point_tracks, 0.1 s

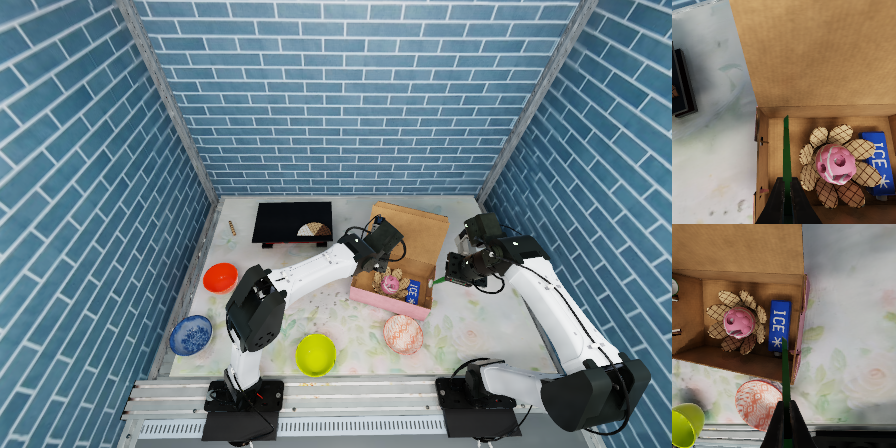R 308 145 772, -19 38 90, 95 30 8, 5. L 108 95 855, 18 6 98, 95 25 -19, 5. Camera 889, 1 -64 -77
0: (477.0, 266.1, 0.664)
1: (444.5, 275.8, 0.771)
2: (453.0, 278.4, 0.773)
10: (369.1, 257.6, 0.737)
11: (375.7, 256.4, 0.852)
12: (367.6, 254.2, 0.857)

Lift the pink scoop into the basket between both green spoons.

0: (477.0, 266.1, 0.663)
1: (442.9, 274.7, 0.770)
2: (449.4, 276.9, 0.773)
10: (371.2, 261.6, 0.751)
11: (376.5, 259.5, 0.867)
12: (370.2, 257.8, 0.871)
